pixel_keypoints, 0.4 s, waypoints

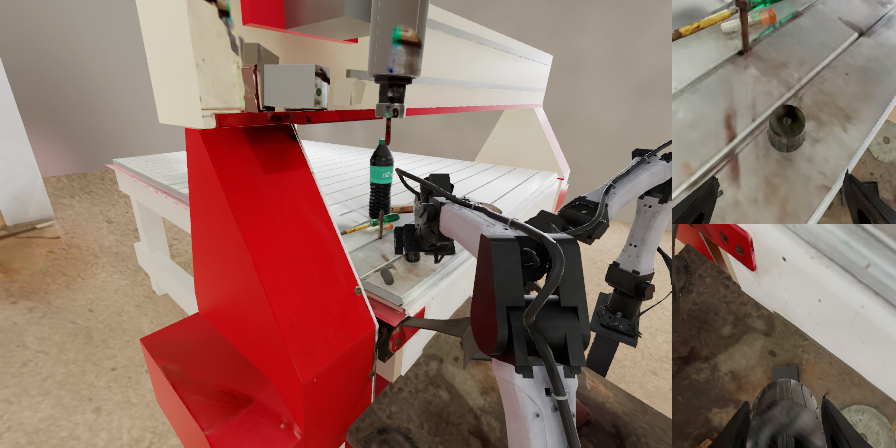R 383 167 765, -63 67 40, 9 -44 89, 48. L 202 60 786, 0 32 95, 100 0 0, 89. Camera 605, 0 -93 -37

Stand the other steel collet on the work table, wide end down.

R711593474666645483659619472 L590521549596539543560539543
